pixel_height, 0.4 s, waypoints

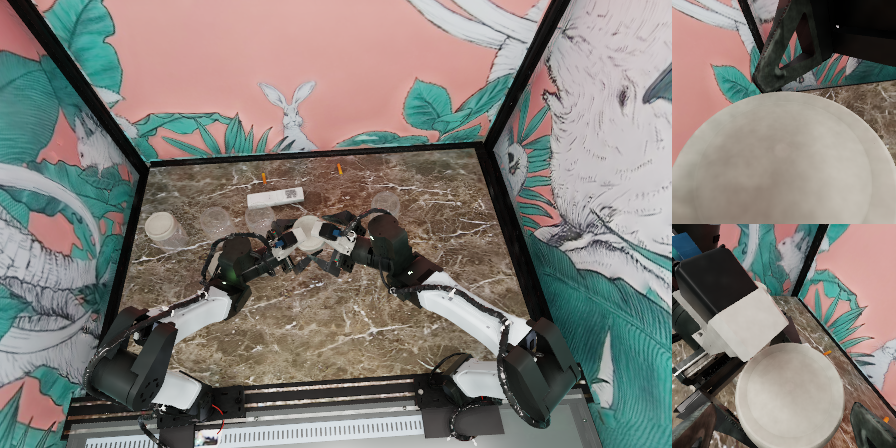R -50 737 384, -85 29 43, 36 -29 89, 90. L -78 789 415, 83 11 55, 49 31 -81, 84. Camera 992, -2 87 49, 100 2 0

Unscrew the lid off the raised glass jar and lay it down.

R311234249502502500501 L309236202500500500481
